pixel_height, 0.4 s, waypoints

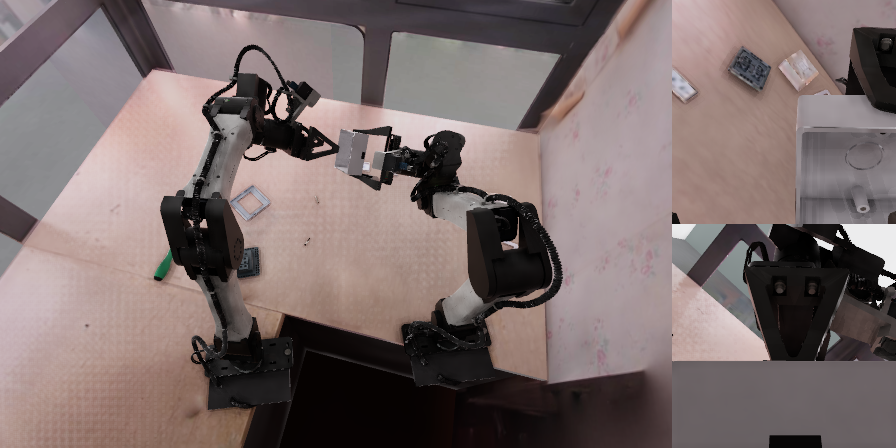R 27 588 494, -98 -8 18, 18 -70 69, 86. L -37 600 528, 90 43 11, 37 -59 -72, 94. Camera 865, -2 88 48, 100 2 0

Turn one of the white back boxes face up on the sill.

R356151272495506500460 L328144290496504491501
